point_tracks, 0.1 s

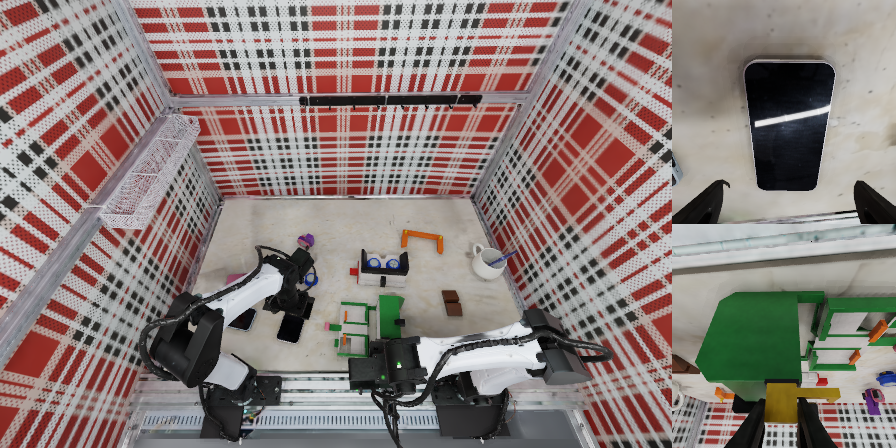R 135 325 720, 5 16 99, -100 -5 6, 20. L -137 270 837, -2 65 76, 98 18 -13, 92. Camera 885, 0 -63 -77
0: (394.5, 363.0, 0.601)
1: (394.7, 347.9, 0.719)
2: (379.6, 346.8, 0.721)
10: (286.8, 293.9, 0.746)
11: (309.0, 315.8, 0.830)
12: (274.3, 307.9, 0.845)

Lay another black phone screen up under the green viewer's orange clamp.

0: (394.5, 363.0, 0.601)
1: (392.2, 347.6, 0.719)
2: (382.0, 346.9, 0.721)
10: (287.8, 294.3, 0.752)
11: (310.1, 315.7, 0.836)
12: (275.5, 307.9, 0.851)
